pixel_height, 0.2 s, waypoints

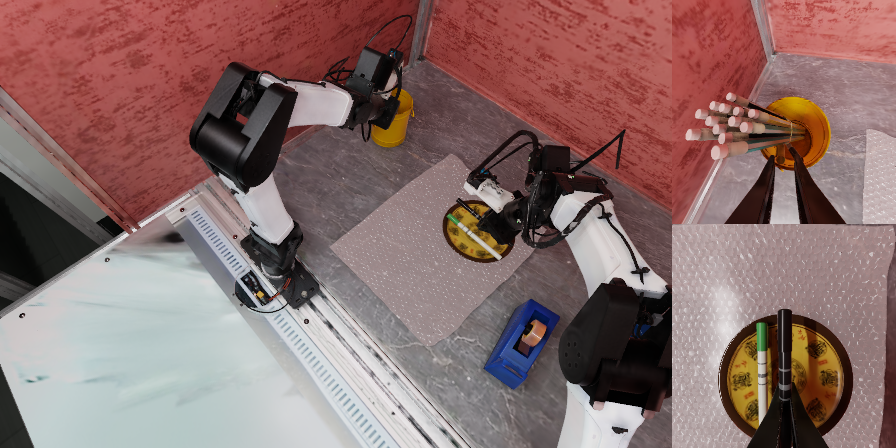R 307 693 381, -27 91 30, 75 1 66, 8. L 97 605 649, 35 64 69, 85 9 -51, 21. Camera 738, -1 87 49, 100 2 0

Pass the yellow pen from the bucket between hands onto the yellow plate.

R481229030499499500492 L380107124501496500501
